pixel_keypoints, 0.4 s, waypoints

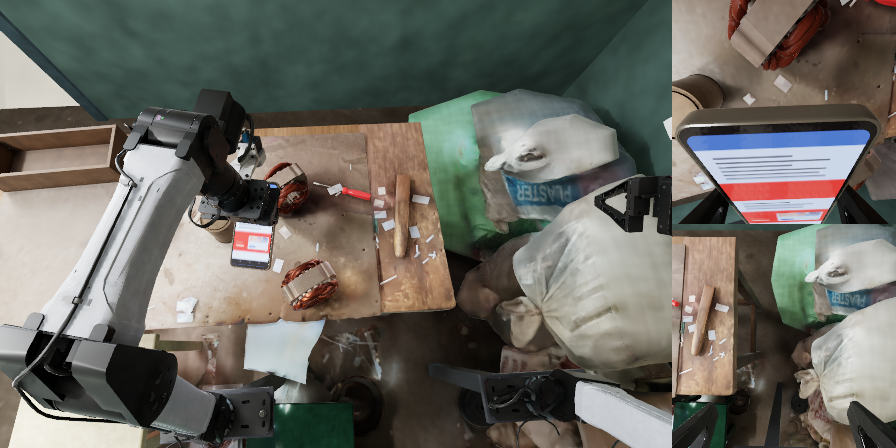R 416 -34 446, -5 -14 99, 100 -6 4, 95. L -149 -14 585, 13 34 93, 98 11 -18, 77. Camera 727, 0 -35 -94

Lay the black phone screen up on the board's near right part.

R887474500 L498428569531468561488492536
